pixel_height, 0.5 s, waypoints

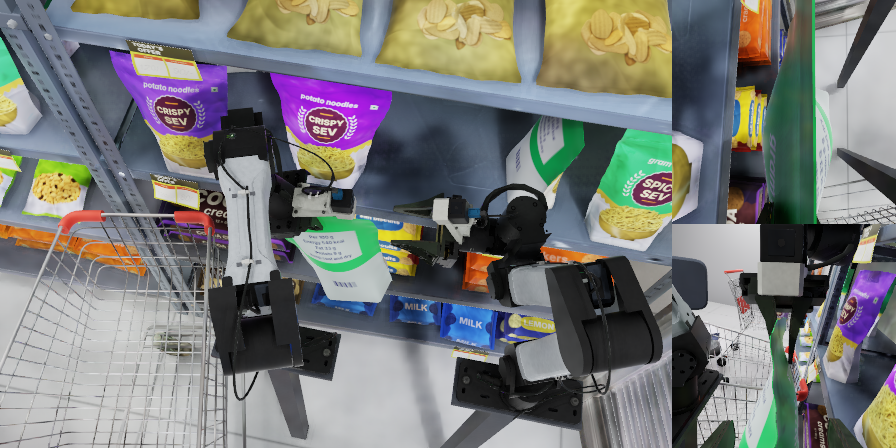R 99 897 455, -99 -3 12, 12 -18 98, 53. L -31 919 474, 54 84 5, -14 15 -98, 16. Camera 1095, 0 89 45, 100 0 0

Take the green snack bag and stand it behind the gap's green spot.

R381219196502507498481 L317222176500500500494
